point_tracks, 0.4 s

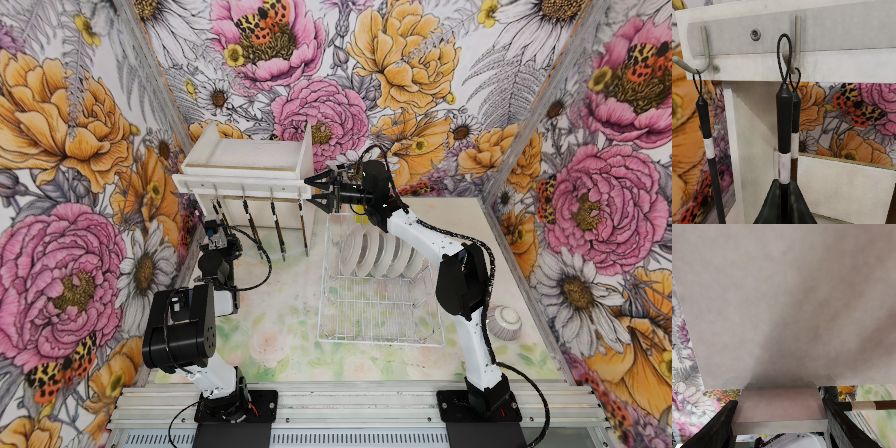R -73 -94 796, -99 -11 10, 1 66 75, 60. L -335 -3 843, -22 -84 49, 98 -16 15, 6. Camera 873, 0 -65 -76
0: (352.9, 194.1, 0.784)
1: (308.4, 178.7, 0.767)
2: (310.5, 200.4, 0.826)
10: (222.1, 260.1, 0.784)
11: (225.7, 222.1, 0.845)
12: (216.5, 223.5, 0.841)

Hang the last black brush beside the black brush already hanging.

0: (352.5, 194.7, 0.784)
1: (308.0, 180.9, 0.770)
2: (310.1, 200.4, 0.823)
10: (223.2, 258.1, 0.791)
11: (226.1, 220.9, 0.853)
12: (219.1, 222.0, 0.850)
